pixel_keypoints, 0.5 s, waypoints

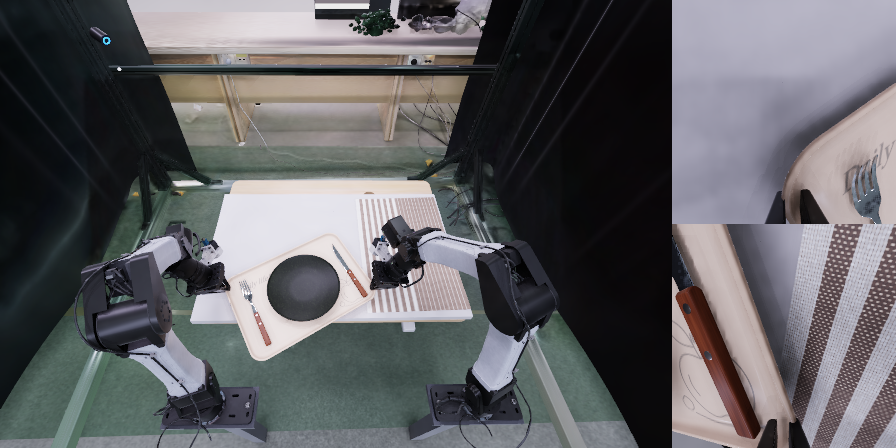R 111 181 877, -45 59 67, 87 14 47, 9. L -317 183 869, 35 50 79, 93 -29 -23, 11. Camera 825, 1 -64 -77

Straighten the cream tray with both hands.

R561566516535597518540597513 L362577513396598512390601509
